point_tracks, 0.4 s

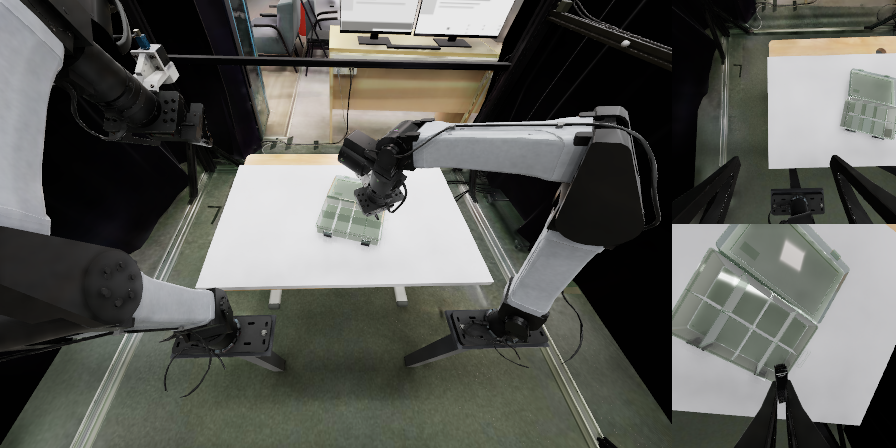R 102 -40 597, 2 33 94, 93 -35 10, 10. L -289 -157 417, -4 12 99, 100 1 3, 95. Camera 571, 2 -60 -80
0: (381.5, 187.5, 0.484)
1: (368.8, 211.0, 0.595)
2: (379.1, 207.1, 0.598)
10: (122.4, 95.2, 0.298)
11: (212.4, 140.7, 0.419)
12: (149.6, 139.2, 0.415)

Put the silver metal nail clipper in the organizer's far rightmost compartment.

0: (387.3, 173.4, 0.514)
1: (377.2, 194.9, 0.629)
2: (384.3, 196.3, 0.627)
